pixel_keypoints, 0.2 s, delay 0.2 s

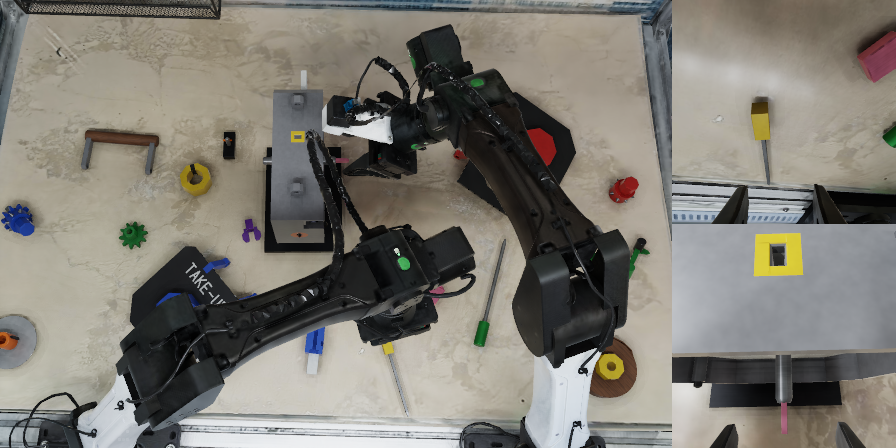R 24 -103 916, -71 20 67, 0 -96 29, 57. L 85 147 909, 13 46 88, 96 -28 0, 34. Camera 1002, 1 -30 -95

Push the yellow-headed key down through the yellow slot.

R584352500517431499517352501 L550612534566651532533665528
